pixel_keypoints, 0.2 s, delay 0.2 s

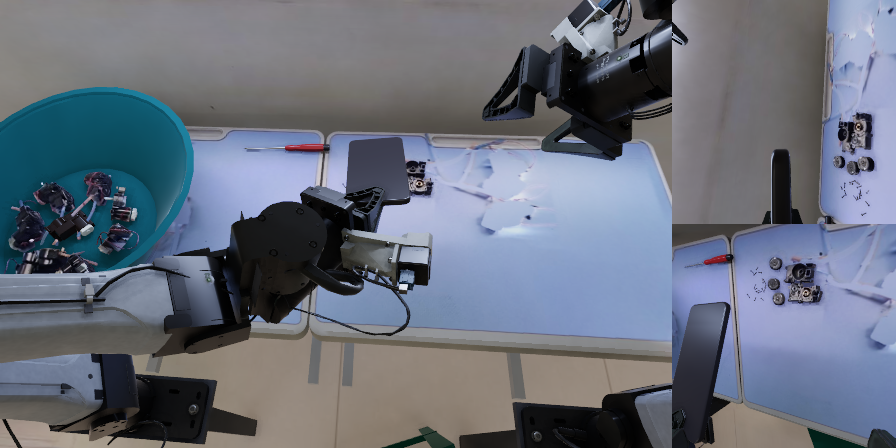R 212 -110 472, -41 16 90, 89 30 35, 92. L 47 -32 497, 63 -54 56, 11 78 62, 8. Camera 618, -4 -47 -88

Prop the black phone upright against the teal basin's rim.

R800288511649330498721387510 L421540477488462496481441513
